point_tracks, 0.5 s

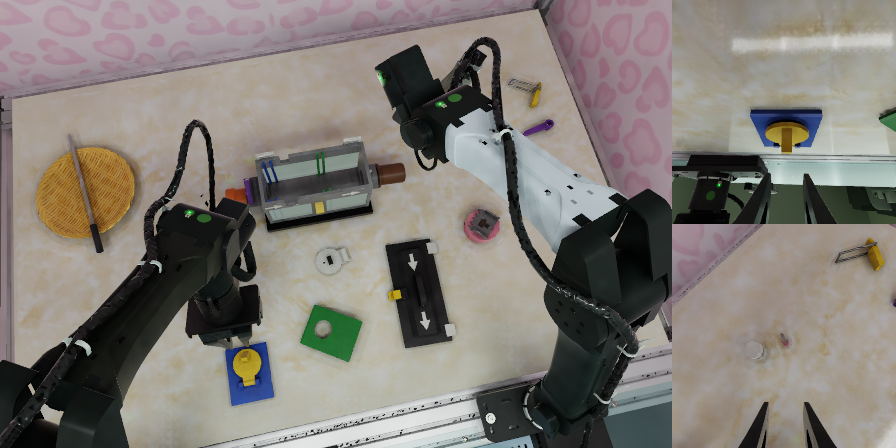R 170 -190 738, 30 -34 89, 81 58 -5, 24. L -153 182 670, 9 72 69, 98 -17 6, 23. Camera 767, 0 -28 -96
0: (427.4, 122.0, 0.631)
1: (424.4, 105.8, 0.740)
2: (445.6, 120.4, 0.737)
10: (216.6, 294.2, 0.587)
11: (251.5, 338.1, 0.671)
12: (224.3, 343.2, 0.669)

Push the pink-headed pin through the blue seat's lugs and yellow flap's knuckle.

0: (415.5, 131.0, 0.684)
1: (428.4, 97.7, 0.769)
2: (449.1, 109.6, 0.763)
10: (216.5, 294.3, 0.587)
11: (251.6, 338.2, 0.671)
12: (224.1, 343.4, 0.669)
